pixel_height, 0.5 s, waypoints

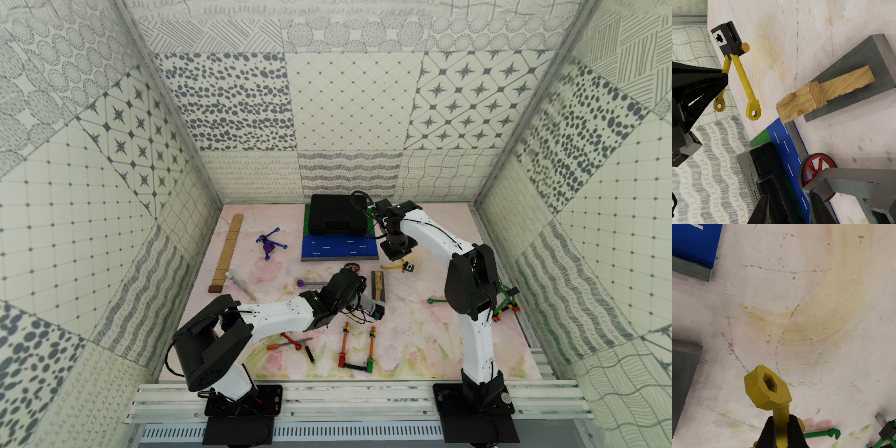R 212 769 501, 24 96 13, 88 -27 38, 7. L 73 755 394, 52 56 65, -37 83 -42, 23. Camera 877, -1 77 64, 100 1 0

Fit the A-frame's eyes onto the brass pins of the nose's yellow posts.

R393261139508564518493 L369272145514501496501
